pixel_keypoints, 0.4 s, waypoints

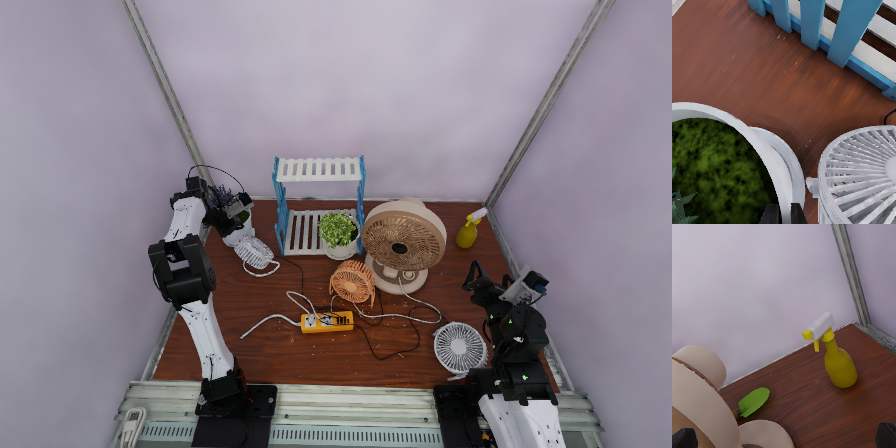R 382 118 712, 18 -72 67, 90 40 19, 93. L -326 5 983, 37 23 90, 60 68 -42, 7. Camera 883, -1 -65 -76

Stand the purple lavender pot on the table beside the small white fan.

R664640500 L379486518405495523402490516
